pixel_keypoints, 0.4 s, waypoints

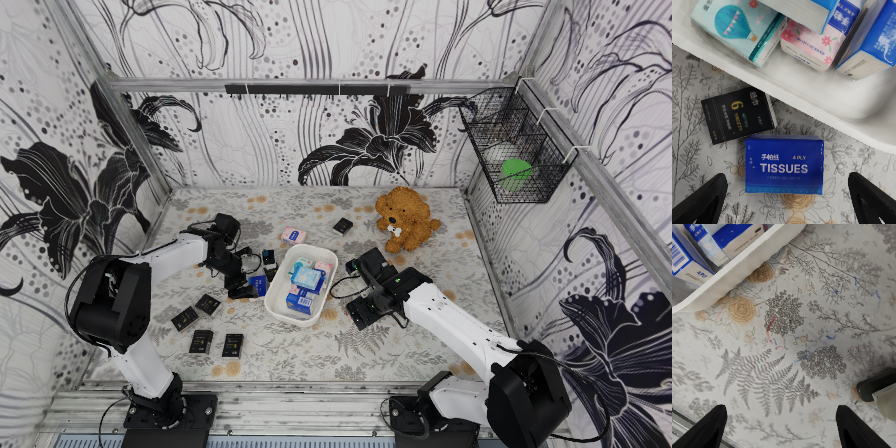R 80 212 820, -18 38 91, 83 -43 35, 80. L -236 163 932, 39 52 76, 18 77 -61, 90. Camera 888, 0 -63 -77

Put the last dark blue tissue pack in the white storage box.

R546613500514642498548609501 L396571552421623542422572547
